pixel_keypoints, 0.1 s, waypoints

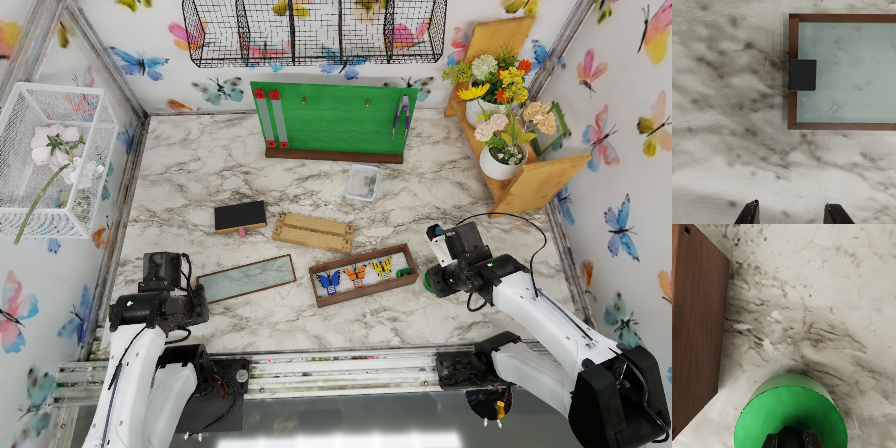R 239 121 900, -13 14 98, 93 -33 17, 15. L -311 188 842, -7 22 97, 97 -23 12, 33. Camera 901, 0 -45 -89

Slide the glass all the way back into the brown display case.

R624578502599581503606577500 L339612511371610509343620509
